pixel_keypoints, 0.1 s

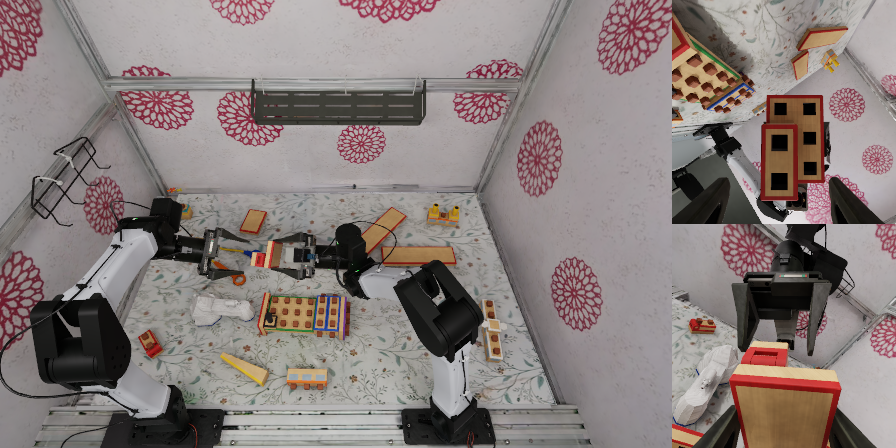R -140 75 818, -100 -4 6, 4 -99 9, 63. L -226 77 808, 88 18 43, 16 -98 8, 71. Camera 890, -1 -63 -77

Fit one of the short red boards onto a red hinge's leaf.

R491549500442559502442532497 L358538506415518506407579504
